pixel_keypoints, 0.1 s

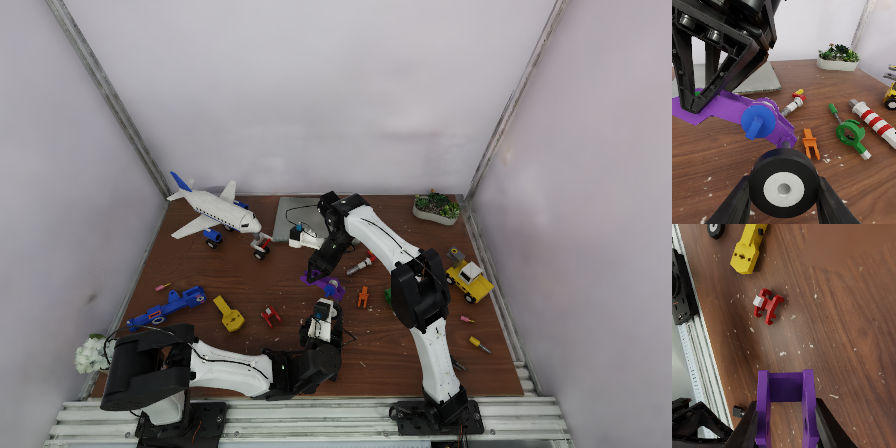R -61 136 858, -52 73 45, 29 -35 89, 36. L -11 228 804, 30 -55 78, 95 19 -23, 47. Camera 896, 1 -63 -78

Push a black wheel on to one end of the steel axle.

R501529500475581507480570493 L481692495507633495486626492
